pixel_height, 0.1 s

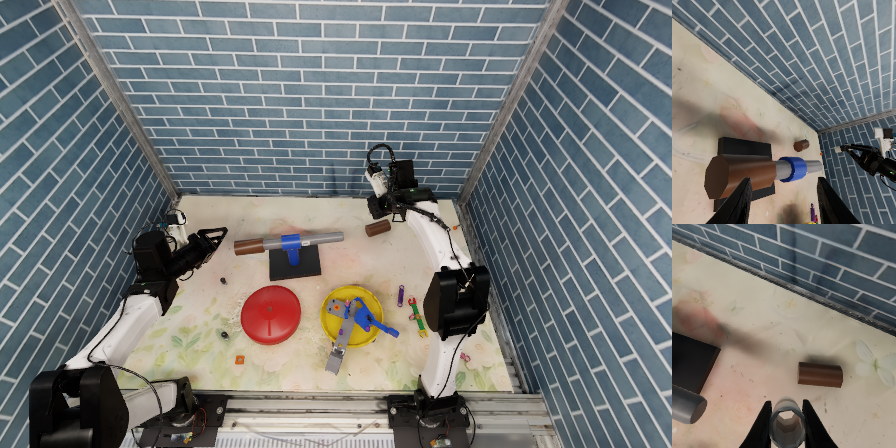R 126 679 622, -31 73 60, 88 -1 47, 21. L -305 668 489, 48 27 83, 54 -84 -5, 46. Camera 899, 1 78 63, 100 -2 0

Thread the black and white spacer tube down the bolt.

R368207245504492503479 L220236231500500500501
